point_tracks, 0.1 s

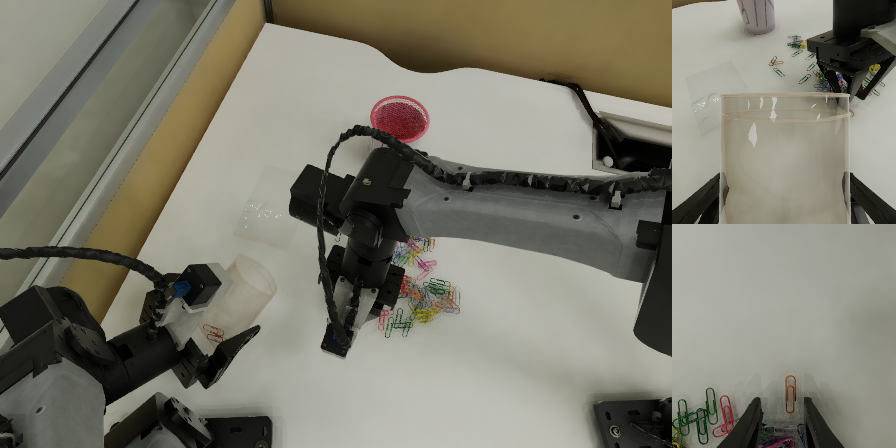R 22 126 573, -14 72 68, -94 -32 15, 32. L -133 105 511, 60 -27 75, 67 68 -30, 83. Camera 592, 2 -44 -90
0: (368.1, 255.9, 0.492)
1: (369.1, 319.2, 0.569)
2: (334.5, 306.4, 0.577)
10: (138.0, 356.0, 0.421)
11: (255.3, 338.5, 0.496)
12: (207.1, 277.9, 0.526)

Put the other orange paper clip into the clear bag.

0: (365.8, 259.6, 0.502)
1: (366.8, 321.3, 0.580)
2: (332.1, 308.5, 0.587)
10: (138.1, 356.0, 0.421)
11: (254.5, 337.5, 0.496)
12: (207.9, 279.0, 0.526)
